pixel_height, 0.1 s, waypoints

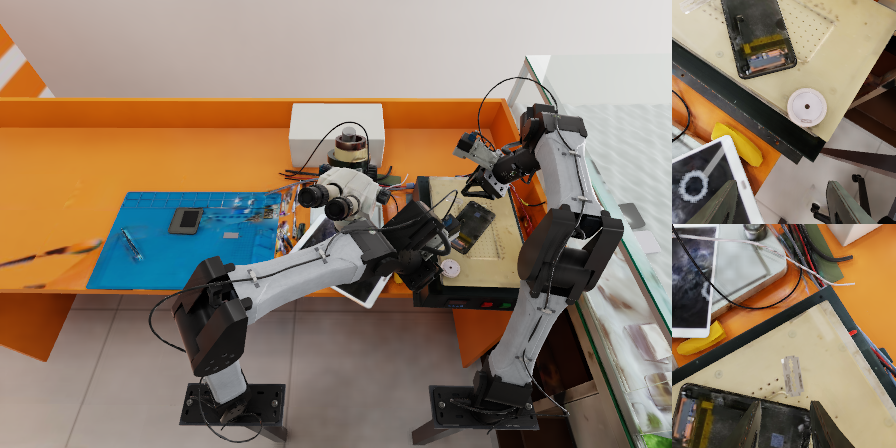R 308 653 556, -48 84 25, 52 4 85, 35. L 174 664 360, 52 79 32, 52 1 -86, 61. Camera 841, -1 82 57, 100 1 0

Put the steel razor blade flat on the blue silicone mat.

R462187176505486502499 L446258174501515498499
